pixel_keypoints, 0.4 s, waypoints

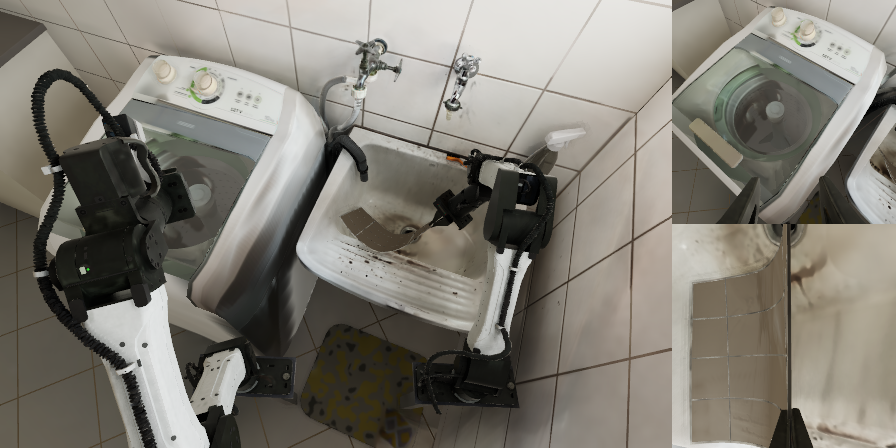R 272 -1 1031, -48 46 75, 59 80 -11, 2. L -268 -59 565, -24 -39 89, 95 -27 14, 40. Camera 1140, -1 -48 -88

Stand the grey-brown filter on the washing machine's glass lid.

R642458258603489296607495298 L309485500347434500304450499
